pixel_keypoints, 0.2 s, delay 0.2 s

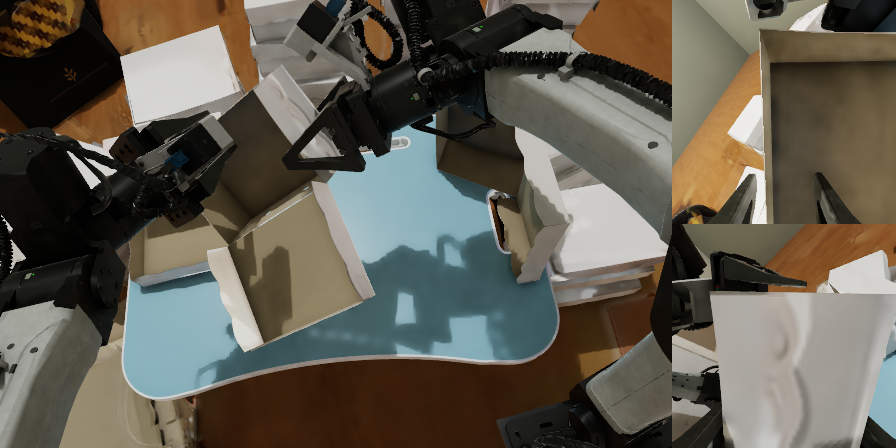R -35 -82 554, -87 37 32, 13 -47 87, 74. L -131 -94 568, 58 -63 52, 60 76 25, 40. Camera 697, -13 -43 -89

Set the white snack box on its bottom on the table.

R571305500458406503474362496 L285461487390385487355323486
